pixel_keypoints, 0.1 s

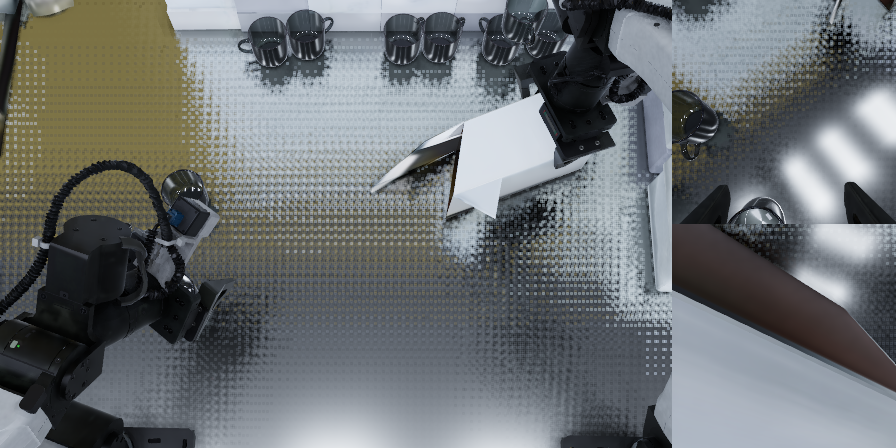R 265 -117 870, -5 37 93, 33 88 -34, 87. L -153 49 786, 45 -25 85, 79 57 -25, 70. Camera 852, -4 -34 -94

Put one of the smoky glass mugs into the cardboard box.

R745280500692313499727413501 L272649509379625512312556512
